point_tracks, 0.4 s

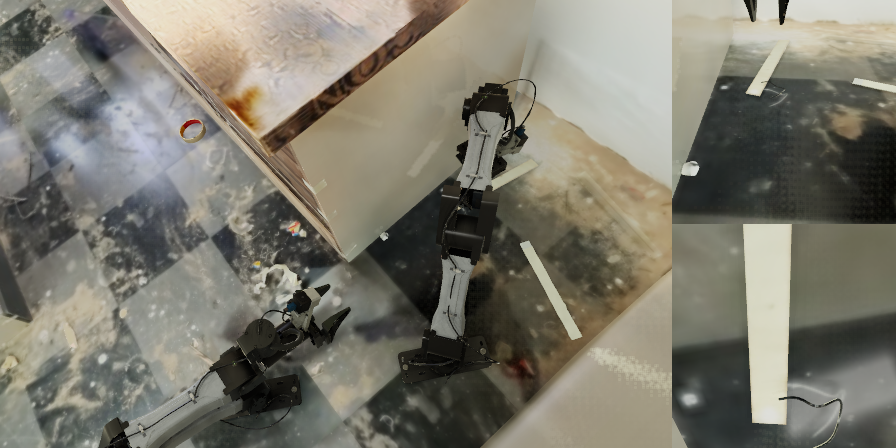R 338 -114 1097, 19 44 88, 46 75 -47, 47. L -1 162 975, 79 -54 29, 61 63 -48, 67. Camera 1107, -20 -43 -88
0: (482.8, 146.6, 0.991)
1: (469.7, 166.6, 1.112)
2: (486.6, 186.3, 1.081)
10: (289.3, 334.9, 0.941)
11: (348.4, 315.2, 0.954)
12: (323.5, 286.1, 0.996)

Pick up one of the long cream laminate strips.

0: (484.1, 145.9, 0.991)
1: (471.0, 165.5, 1.113)
2: (487.4, 185.3, 1.082)
10: (301.6, 333.5, 0.952)
11: (360.8, 316.7, 0.959)
12: (337.4, 285.7, 0.999)
